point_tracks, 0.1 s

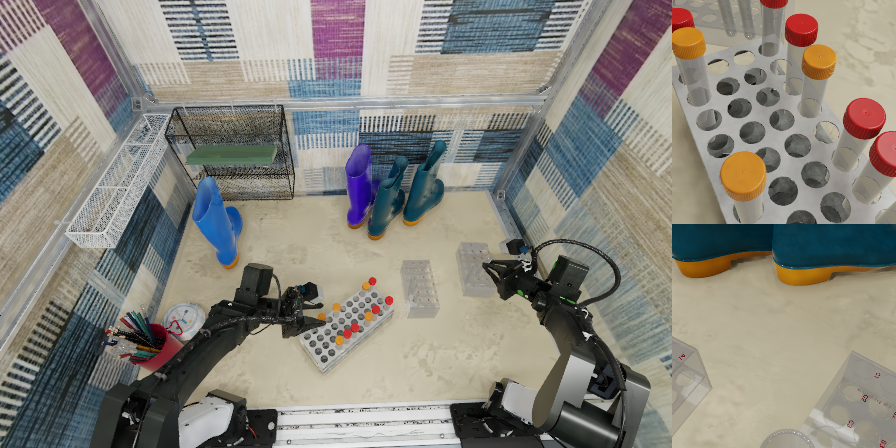R 405 109 844, -44 -36 83, 87 -41 28, 14. L -40 220 780, 86 19 47, 19 75 -64, 41. Camera 887, -1 -63 -78
0: (532.2, 288.9, 0.745)
1: (484.6, 268.0, 0.839)
2: (494.0, 262.3, 0.849)
10: (272.6, 311.2, 0.723)
11: (321.5, 326.0, 0.760)
12: (317.6, 302.7, 0.799)

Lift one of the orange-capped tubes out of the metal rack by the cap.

0: (527.7, 292.5, 0.758)
1: (481.9, 272.1, 0.854)
2: (490.3, 267.3, 0.863)
10: (275.1, 312.7, 0.731)
11: (323.1, 326.5, 0.772)
12: (318.5, 303.3, 0.811)
